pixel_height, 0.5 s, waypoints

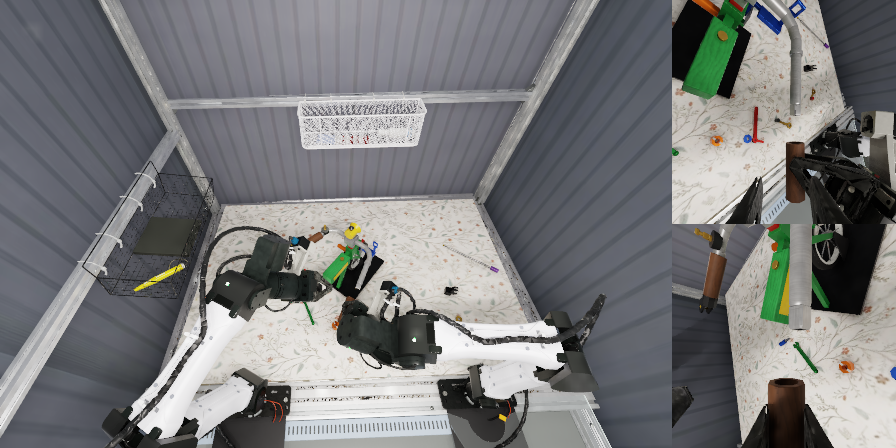R 25 678 285, -38 60 71, 67 71 -24, 22. L -38 623 313, 70 66 28, 71 -64 -29, 34. Camera 898, -1 77 64, 100 1 0

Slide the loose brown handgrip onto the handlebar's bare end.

R354303212501501498478 L323288274501499500501
